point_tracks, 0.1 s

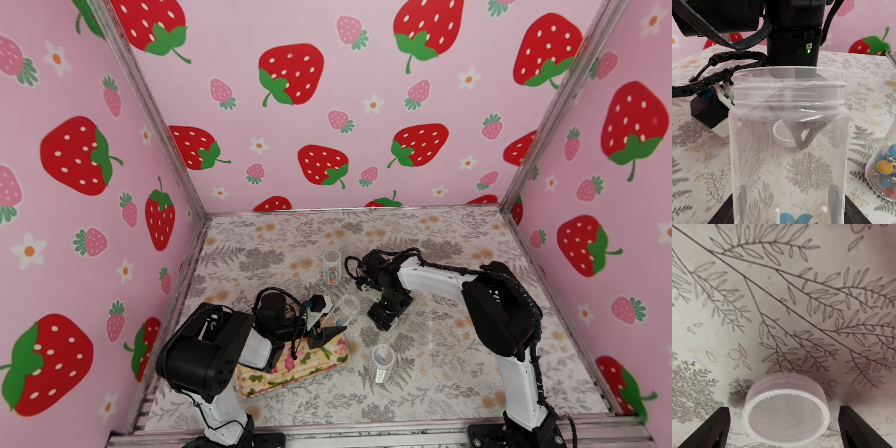R 149 268 898, 3 68 73, 69 -54 47, 73. L 6 248 821, 93 -9 35, 31 69 -65, 54. Camera 866, -2 -68 -74
0: (392.5, 296.6, 0.810)
1: (377.9, 329.5, 0.876)
2: (398.0, 307.0, 0.921)
10: (293.2, 328.3, 0.779)
11: (342.8, 332.0, 0.797)
12: (334.0, 306.9, 0.845)

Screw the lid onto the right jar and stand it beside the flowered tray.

0: (391.8, 297.0, 0.815)
1: (377.5, 329.9, 0.881)
2: (397.6, 307.4, 0.925)
10: (293.2, 328.3, 0.779)
11: (340.3, 324.9, 0.810)
12: (336.3, 313.4, 0.832)
